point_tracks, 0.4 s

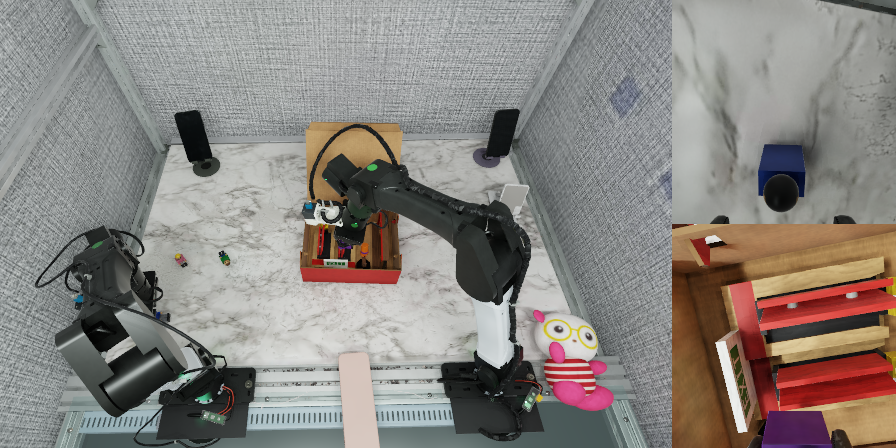R 18 35 878, -23 49 84, 21 -82 54, 27. L -425 194 819, -15 57 80, -20 -82 54, 46. Camera 856, 0 -55 -84
0: (357.4, 212.8, 0.777)
1: (341.5, 246.8, 0.865)
2: (345.2, 230.6, 0.890)
10: (132.3, 286.7, 0.722)
11: (149.3, 296.2, 0.837)
12: (146.9, 323.9, 0.801)

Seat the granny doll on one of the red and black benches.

0: (355.7, 211.3, 0.791)
1: (337.2, 243.7, 0.878)
2: (338.1, 231.1, 0.897)
10: (132.2, 286.7, 0.722)
11: (149.3, 296.0, 0.837)
12: (146.8, 324.1, 0.801)
